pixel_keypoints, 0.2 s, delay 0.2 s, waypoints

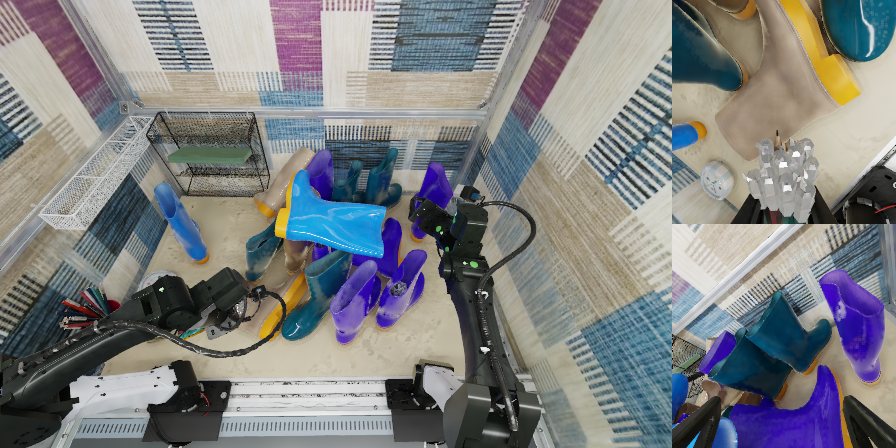R 242 -41 750, -14 -57 81, 82 40 42, 93. L -263 216 704, 0 27 96, 42 87 -25, 28. Camera 868, 1 -64 -77

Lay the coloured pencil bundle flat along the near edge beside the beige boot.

R611517500 L400645523411664509409639512
